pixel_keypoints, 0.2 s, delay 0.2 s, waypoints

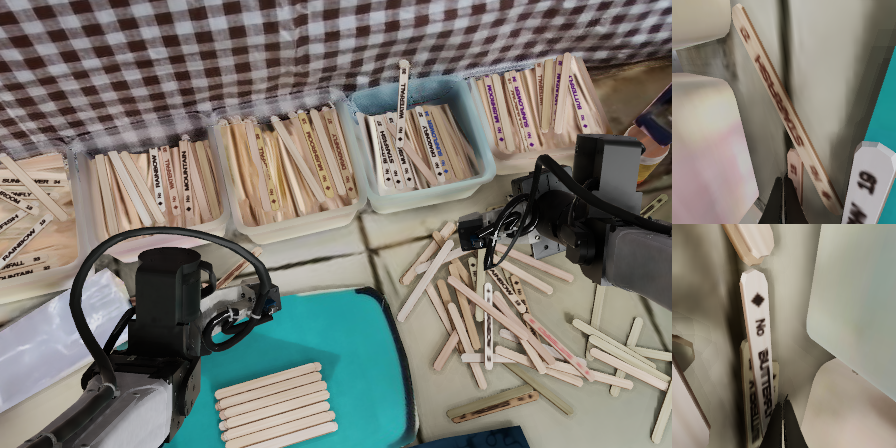R 235 -32 846, -22 -23 95, -25 -93 -28, 0. L -188 77 790, -16 -27 95, 11 95 29, 0. Camera 758, 1 -43 -90

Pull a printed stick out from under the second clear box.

R733491493684475495681454495 L343658492354608494351584494
